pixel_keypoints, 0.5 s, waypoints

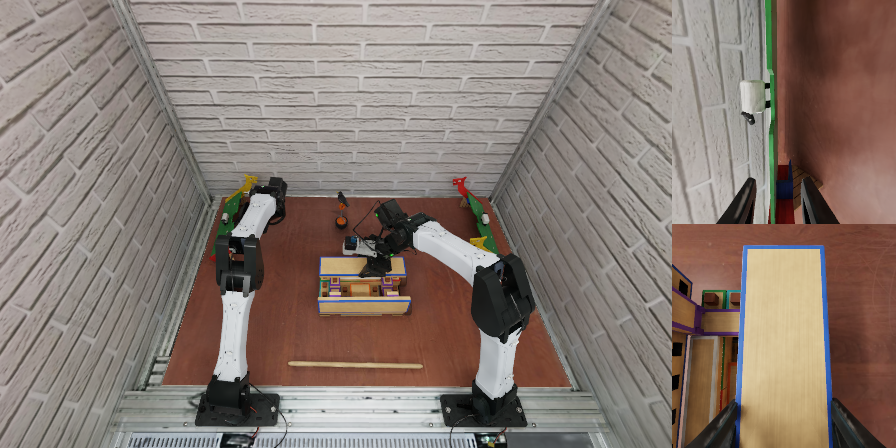R 78 123 901, -56 51 66, 0 -79 61, 63. L -319 4 1021, -76 27 59, 64 49 59, 30. Camera 903, 0 -63 -78

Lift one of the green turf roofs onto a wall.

R553536500527574510525556484 L427485493410504492401495497
